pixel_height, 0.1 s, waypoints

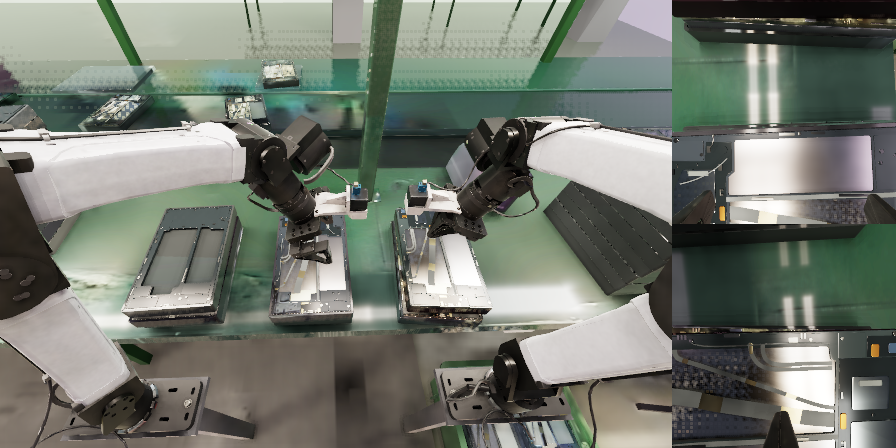R 201 438 342, -39 92 6, 5 -5 100, 0. L -15 434 325, 44 90 2, -1 2 -100, 94. Camera 557, 0 77 64, 100 -1 0

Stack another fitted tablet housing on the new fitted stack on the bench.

R459242112495493500500 L358240115498491496501
